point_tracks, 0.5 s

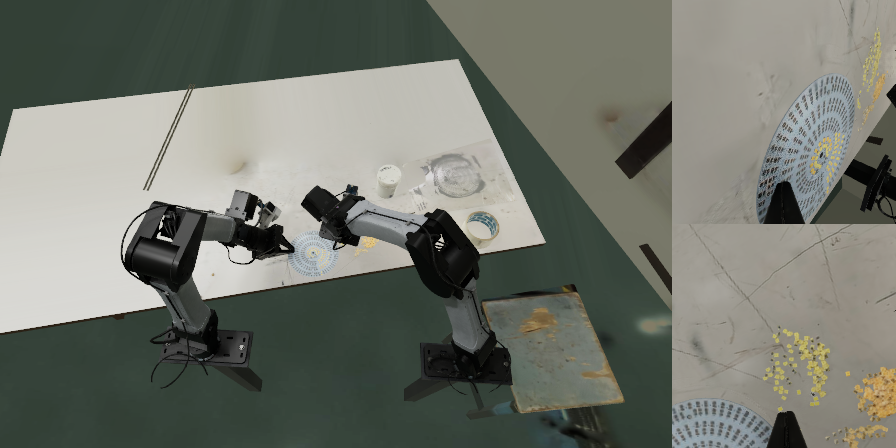R 18 22 1084, 5 11 99, 96 26 -8, 2. L -123 69 1084, 70 28 65, 71 -35 -61, 0. Camera 1000, 2 -48 -88
0: (340.9, 227.6, 0.965)
1: (338.7, 231.0, 1.084)
2: (346.5, 233.2, 1.083)
10: (253.5, 237.9, 1.006)
11: (292.9, 248.1, 1.078)
12: (288.2, 250.4, 1.090)

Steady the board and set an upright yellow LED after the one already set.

0: (320.0, 243.4, 0.917)
1: (328.1, 247.1, 1.035)
2: (334.2, 251.6, 1.030)
